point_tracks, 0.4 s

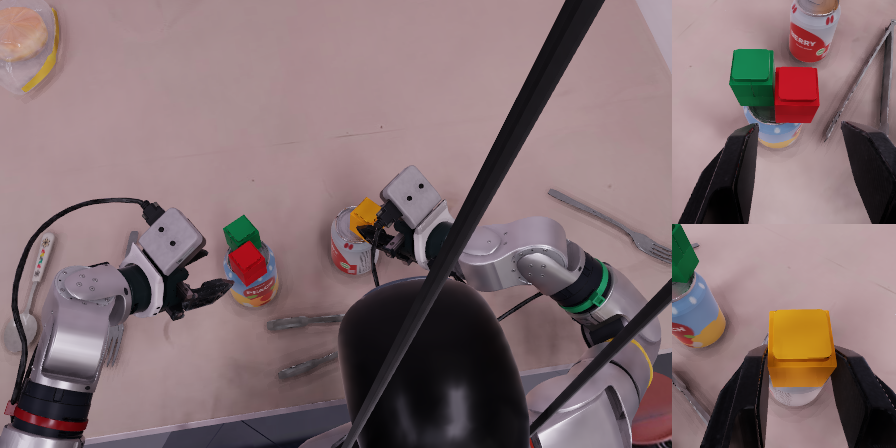R 46 -4 890, -66 -23 72, 65 -65 38, 32. L -141 52 833, 60 -13 79, 65 65 -39, 47. Camera 906, 0 -49 -87
0: (449.0, 245.8, 0.804)
1: (360.0, 235.0, 0.880)
2: (387.0, 207.2, 0.900)
10: (125.5, 291.4, 0.738)
11: (230.2, 289.9, 0.820)
12: (195.5, 250.1, 0.846)

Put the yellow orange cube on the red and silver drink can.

0: (436.0, 240.6, 0.818)
1: (353.9, 226.3, 0.898)
2: (373.3, 206.5, 0.912)
10: (125.4, 291.2, 0.738)
11: (230.4, 290.1, 0.820)
12: (195.1, 249.7, 0.846)
